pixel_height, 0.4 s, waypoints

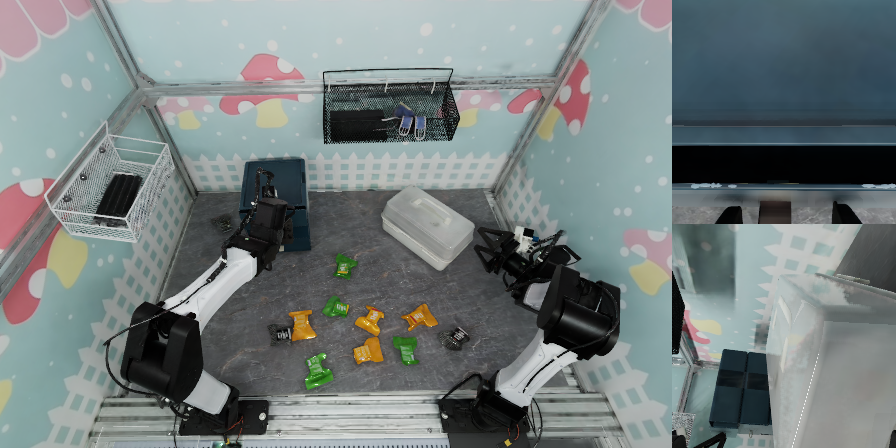R 414 740 534, -58 9 81, 21 98 4, 90. L -166 690 555, -8 59 80, 100 1 9, 41. Camera 883, 0 78 63, 100 0 0

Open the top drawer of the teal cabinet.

R481240143500500500501 L275224189501499500499
